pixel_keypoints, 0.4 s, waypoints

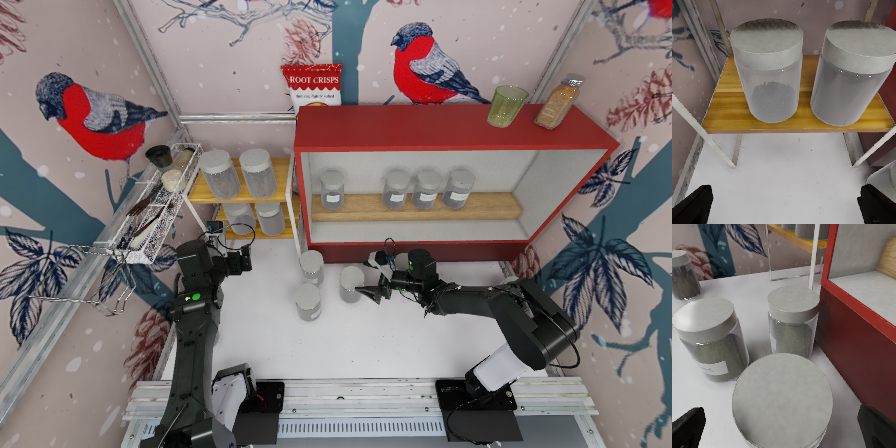R 83 158 840, -91 -4 42, 32 -71 62, 90. L -291 66 764, -1 -40 92, 100 -1 1, 92. Camera 883, 0 -65 -76

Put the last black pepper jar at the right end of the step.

R566579508523600494531552503 L379572500416535500376536500
